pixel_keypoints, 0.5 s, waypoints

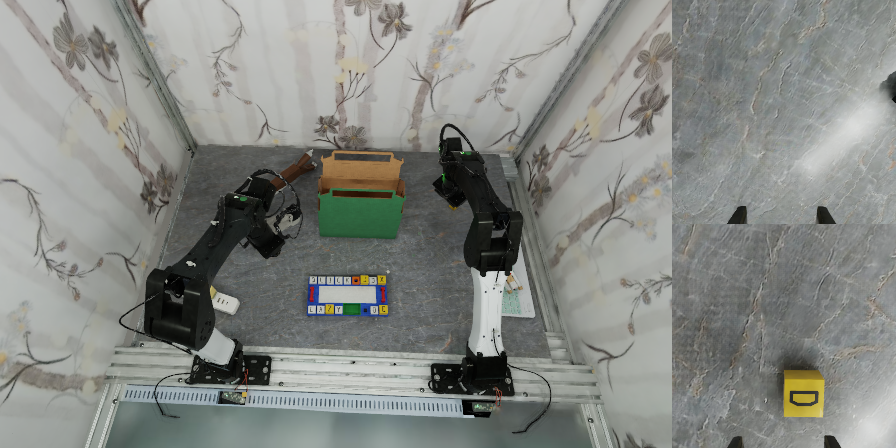R 363 -77 1116, 25 32 92, 61 68 -40, 38. L -172 66 954, 14 41 90, 67 63 -39, 34. Camera 974, 0 -50 -86

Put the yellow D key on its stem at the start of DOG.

R619438498609452499625473495 L422511500443546500431527500
